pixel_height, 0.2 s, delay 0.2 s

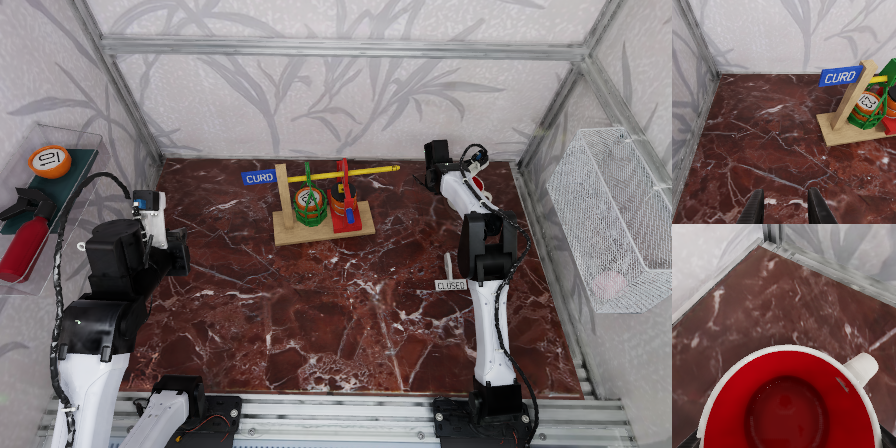R 374 881 729, 65 65 40, 53 0 -85, 85. L -289 611 398, 1 49 87, 100 0 -1, 28. Camera 945, 1 82 57, 100 -1 0

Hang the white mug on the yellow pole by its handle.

R467182097501496498482 L174234334500500500501
